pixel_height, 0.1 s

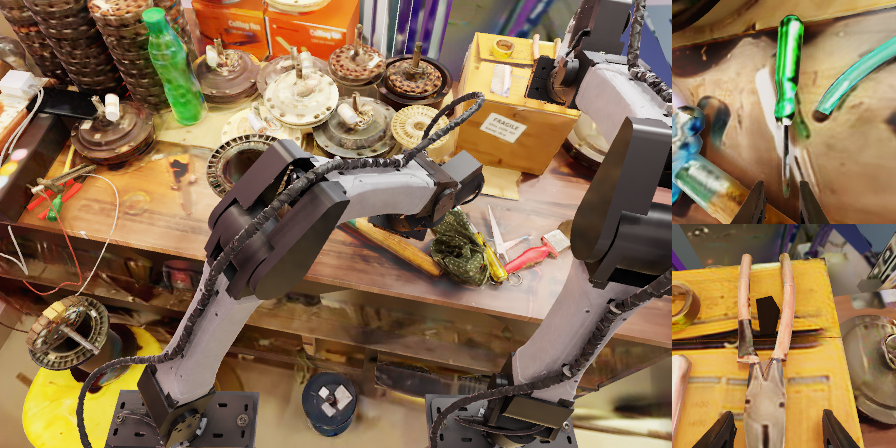R 385 496 620, 25 63 73, 95 -2 -31, 57. L 95 658 448, -19 85 49, 93 32 -18, 23. Camera 686, 0 84 55, 100 -1 0

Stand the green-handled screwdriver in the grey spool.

R566078232492504510501 L386219019499499496499
